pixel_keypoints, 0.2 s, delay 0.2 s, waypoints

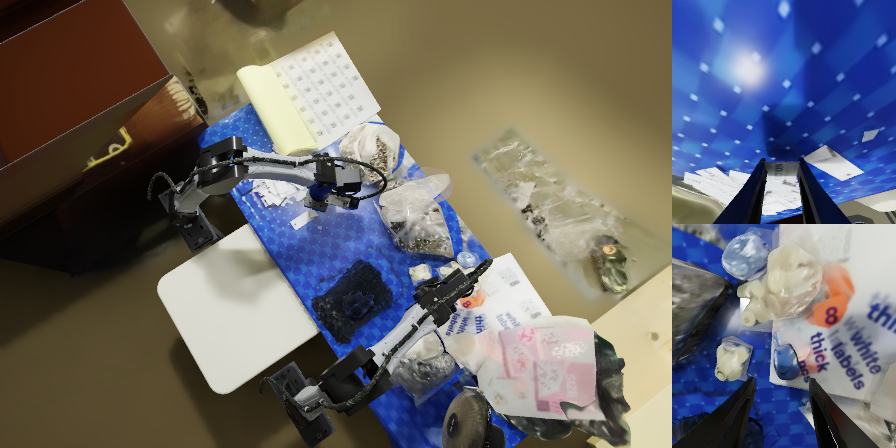R 274 194 1181, 28 6 96, 50 85 -19, 56. L -55 -72 1288, -11 19 98, -27 94 -21, 32. Camera 1256, 0 -24 -97

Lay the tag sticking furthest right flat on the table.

R598614500594591499607624501 L484445477482472480486451478
